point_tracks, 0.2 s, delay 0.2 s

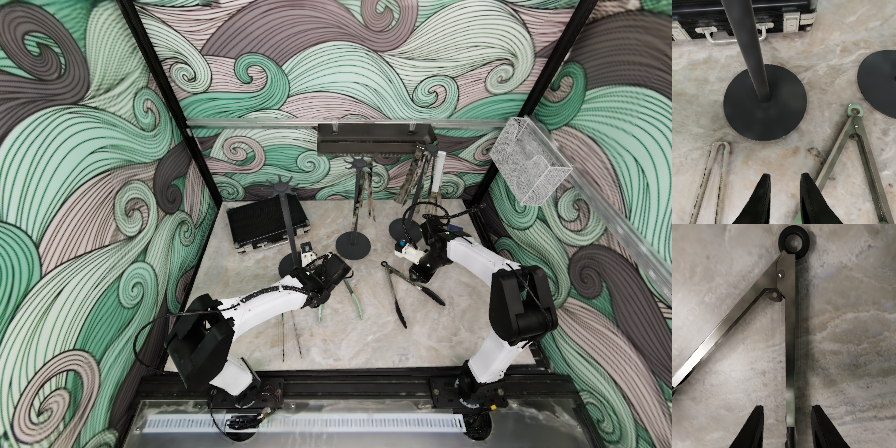R 269 174 927, -19 52 83, 64 -57 51, 32. L -79 161 858, -20 -5 98, 96 -22 18, 21. Camera 887, 0 -65 -76
0: (432.0, 260.7, 0.827)
1: (411.2, 280.5, 0.913)
2: (418.8, 270.2, 0.940)
10: (315.8, 285.5, 0.740)
11: (317.3, 273.5, 0.862)
12: (304.5, 276.9, 0.854)

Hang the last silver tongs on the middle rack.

0: (432.0, 260.6, 0.827)
1: (411.2, 280.4, 0.913)
2: (418.7, 270.2, 0.940)
10: (299.6, 294.7, 0.736)
11: (305.9, 290.7, 0.856)
12: (292.8, 294.5, 0.848)
